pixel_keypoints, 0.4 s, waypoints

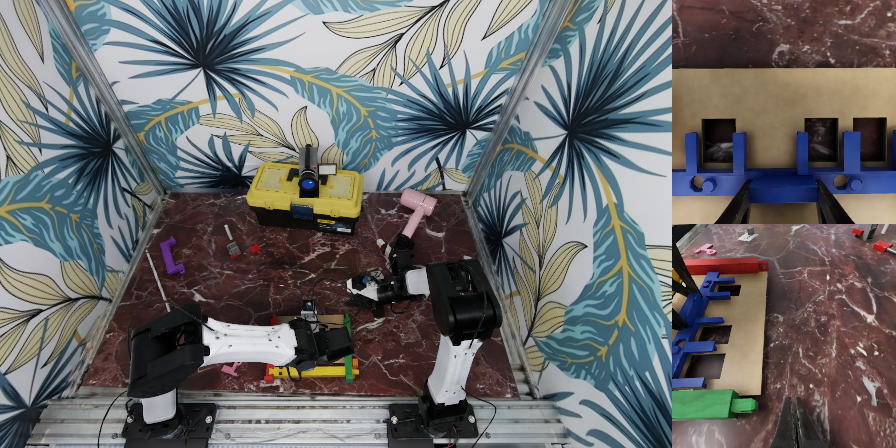R 42 226 928, -87 31 38, -1 -79 62, 0. L -69 320 854, -4 24 97, 100 -1 5, 43. Camera 898, 2 -62 -79

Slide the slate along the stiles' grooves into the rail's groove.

R553603500515624497514611503 L473664534485657529466658530
